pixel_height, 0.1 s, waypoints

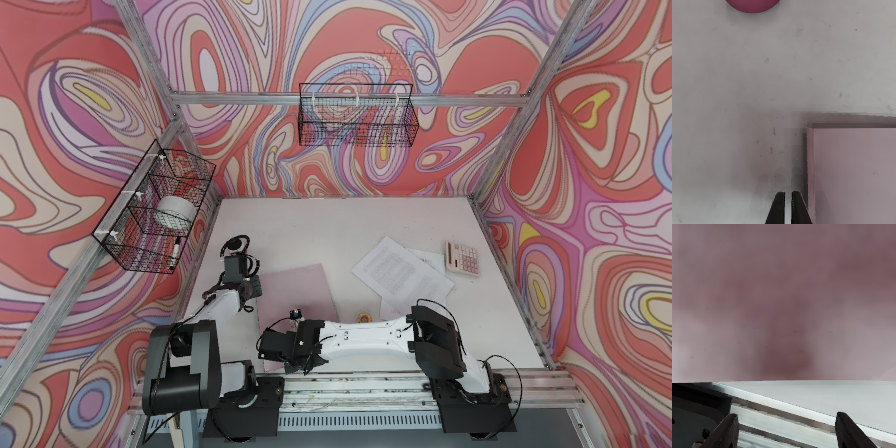R -87 816 187, -15 98 14, 96 11 27, 57. L -283 830 405, -15 85 51, 96 0 28, 5. Camera 873, 1 78 63, 100 -1 0

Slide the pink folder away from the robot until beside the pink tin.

R302363052497499495499 L248287043500500500499
